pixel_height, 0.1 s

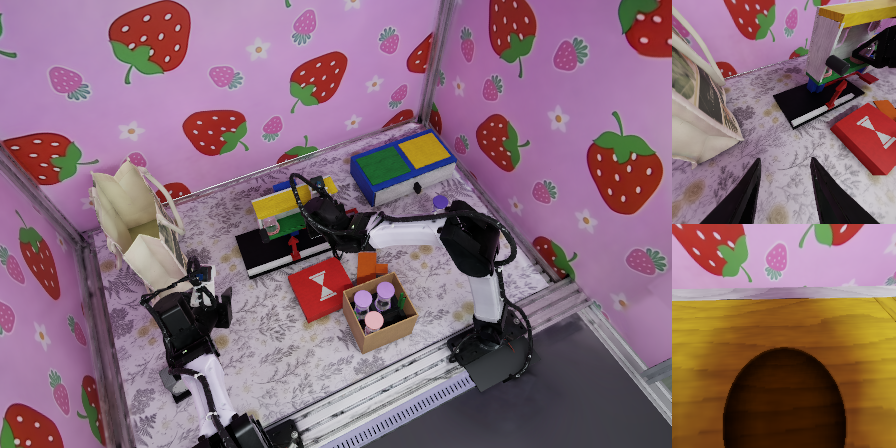R -55 946 683, -31 50 81, 93 -1 37, 43. L -279 939 441, 8 50 86, 100 -1 -8, 50. Camera 1096, 0 83 56, 100 1 0

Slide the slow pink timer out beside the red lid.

R320207156500498500499 L218292157500500500501
